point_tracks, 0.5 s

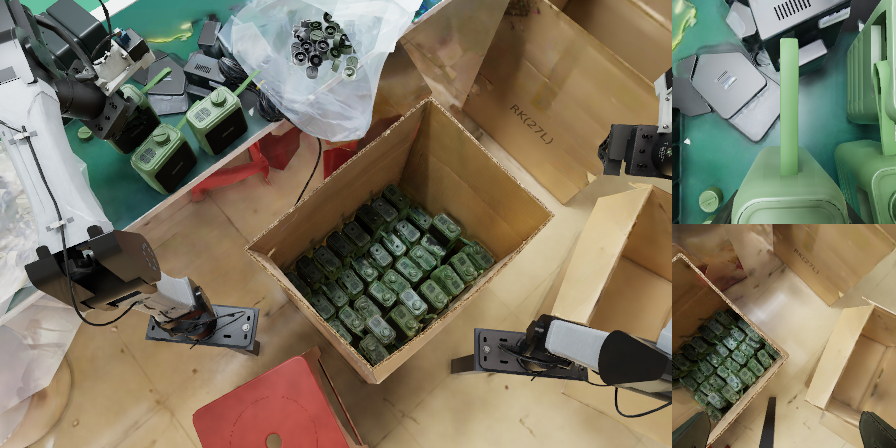R 443 -104 683, 8 -16 98, 99 9 -7, 92. L -322 -182 730, 26 -10 96, 73 67 -13, 48. Camera 1487, 0 -34 -94
0: (691.4, 153.8, 0.565)
1: (597.4, 150.3, 0.687)
2: (676.4, 156.0, 0.679)
10: (69.9, 95.6, 0.615)
11: (146.2, 122.4, 0.726)
12: (116.9, 94.7, 0.735)

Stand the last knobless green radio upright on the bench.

0: (688.9, 155.2, 0.567)
1: (594.0, 152.8, 0.689)
2: (672.0, 157.9, 0.683)
10: (78.7, 96.0, 0.645)
11: (149.0, 123.4, 0.754)
12: (129.7, 104.9, 0.765)
